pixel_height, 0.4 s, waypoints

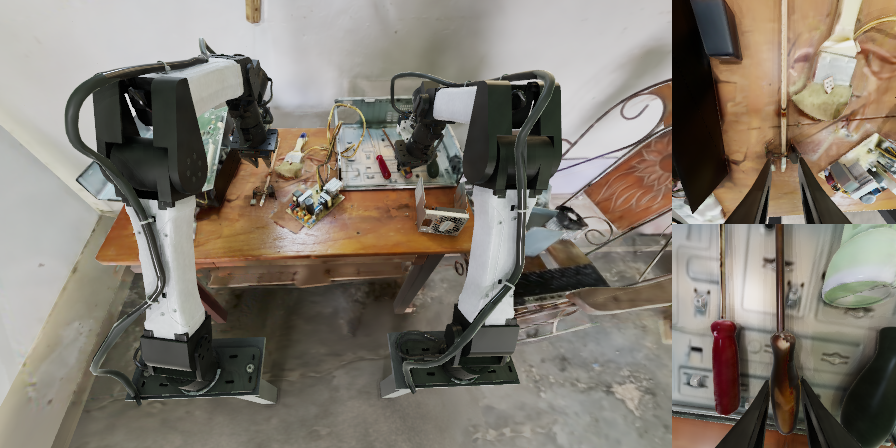R 208 537 589, -7 96 29, 98 1 21, 30. L -178 483 535, 1 99 15, 100 0 -5, 25. Camera 560, 2 81 58, 100 -2 0

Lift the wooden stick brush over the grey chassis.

R408160059499500500514 L267176021500501500499
